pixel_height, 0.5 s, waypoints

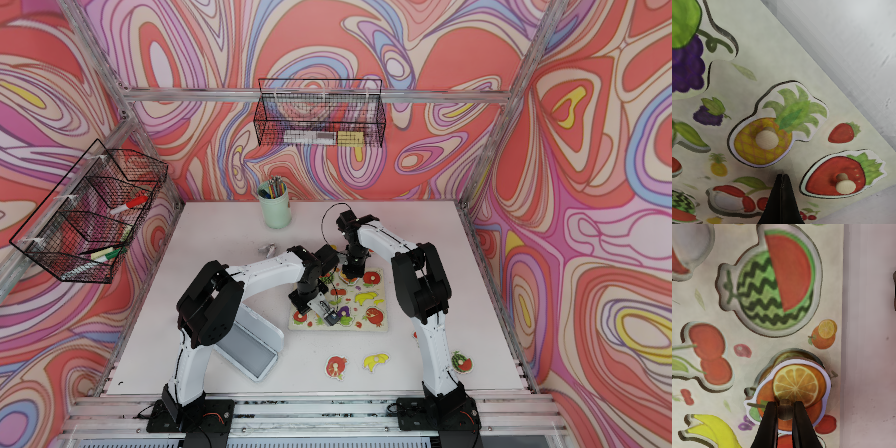R 48 863 516, -12 99 1, 15 1 99, 12. L -75 871 412, 1 100 1, -75 1 -66, 0. Camera 895, 0 76 65, 100 0 0

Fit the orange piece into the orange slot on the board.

R350276020498501499488 L311306020499500501500
